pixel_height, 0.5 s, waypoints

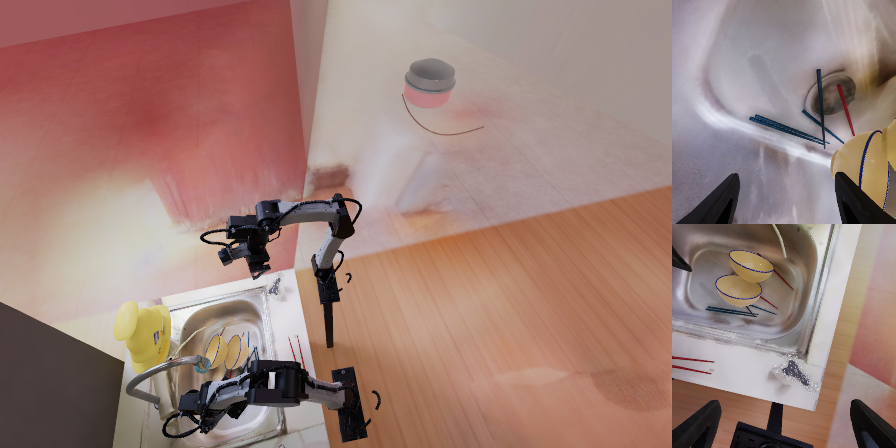R -289 923 534, -35 92 -19, -46 1 89, 93. L -334 1187 188, 2 96 27, -80 -15 58, 71. Camera 1334, 0 79 61, 100 0 0

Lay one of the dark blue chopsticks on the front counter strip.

R242239463498532509501 L239387059511462481495
